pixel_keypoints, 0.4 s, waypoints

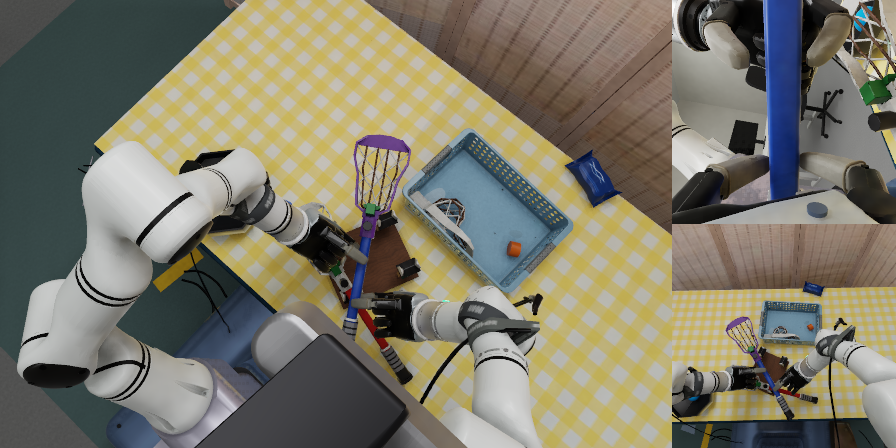R 32 133 901, -97 -19 13, 13 4 99, 21, tips -10 78 127, -9 123 134, -15 89 80, -33 88 75, -52 93 72. L 48 61 898, 86 51 -7, 9 -1 100, 32, tips -7 73 129, -5 129 137, 5 90 80, 22 91 75, 41 97 72. Camera 1110, 0 -23 -97

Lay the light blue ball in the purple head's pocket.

R593632533526615541526614518i500500500r500500500 L450496515511538516509540510i500499500
